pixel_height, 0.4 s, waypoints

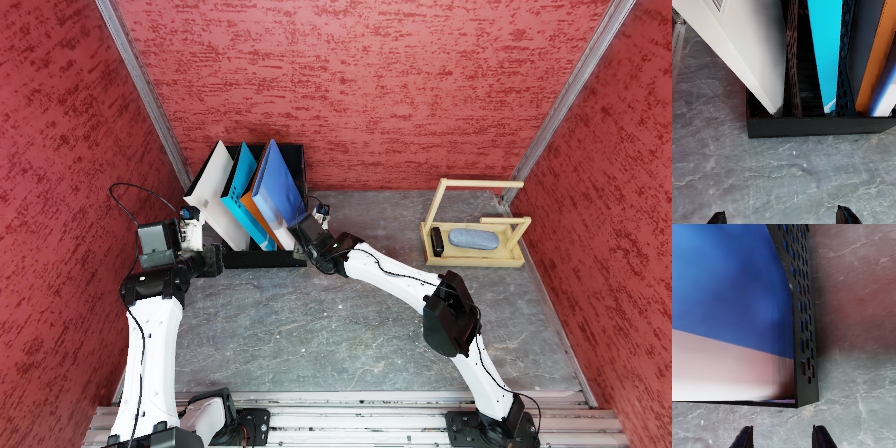R -65 745 530, -27 70 66, 94 34 3, 31. L -283 639 426, 4 69 73, 100 -6 0, 55. Camera 895, 1 78 63, 100 -2 0

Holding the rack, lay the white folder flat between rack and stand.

R308245140499504498499 L194227304515515489501
